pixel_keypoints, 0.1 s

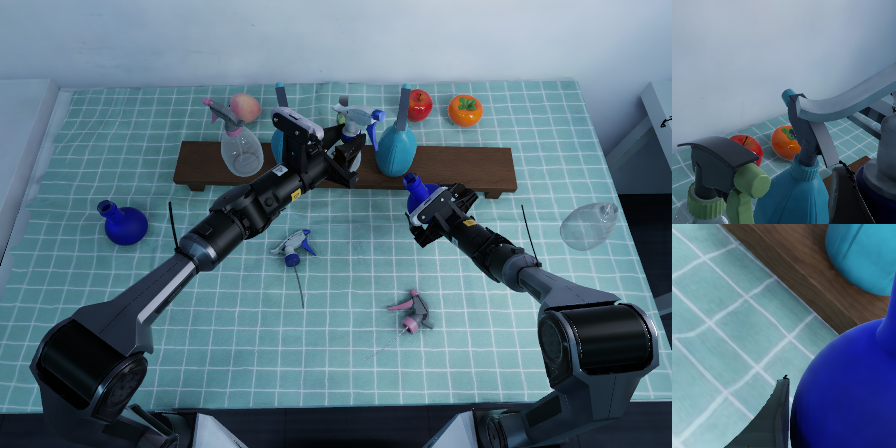R 189 -44 867, -33 -45 83, 73 -68 -8, 84. L 24 -143 678, 70 -58 42, 72 53 -45, 33. Camera 857, -2 -43 -90

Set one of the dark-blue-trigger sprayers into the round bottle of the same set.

R612505503563478486586447496 L463420492528367483519357461
